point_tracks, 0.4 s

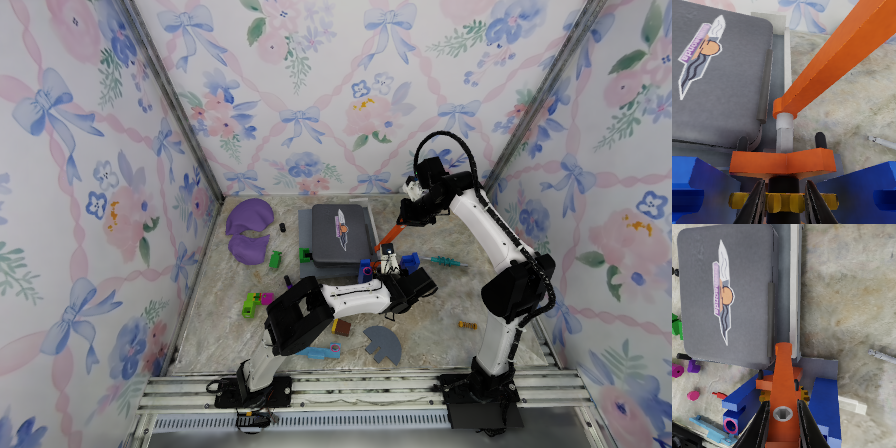R 204 -7 852, -34 34 88, 94 11 32, 20. L 155 137 880, -3 -33 94, 99 -14 -2, 28. Camera 900, 0 -62 -78
0: (427.2, 206.0, 0.747)
1: (397.0, 221.0, 0.846)
2: (408.3, 222.5, 0.858)
10: (393.9, 288.0, 0.766)
11: (392.8, 266.3, 0.879)
12: (377.7, 268.4, 0.880)

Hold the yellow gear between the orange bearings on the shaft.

0: (425.7, 202.6, 0.760)
1: (398.3, 219.7, 0.859)
2: (405.6, 220.8, 0.868)
10: (393.9, 288.0, 0.766)
11: (392.9, 266.3, 0.879)
12: (377.8, 268.5, 0.880)
